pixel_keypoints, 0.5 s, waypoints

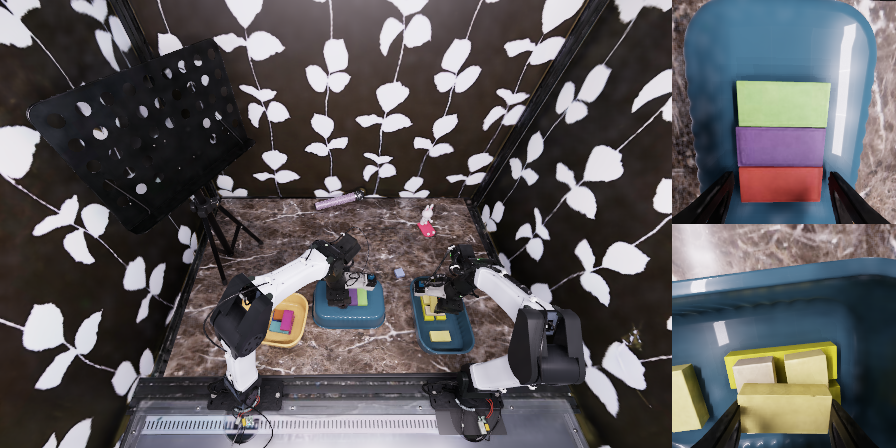R 330 256 889, -23 58 79, 13 -78 61, 60. L 22 223 861, 21 61 76, 1 78 -63, 75. Camera 899, 2 -62 -78

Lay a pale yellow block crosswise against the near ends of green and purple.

R625588464604626472602595466 L497571462506622463506574471
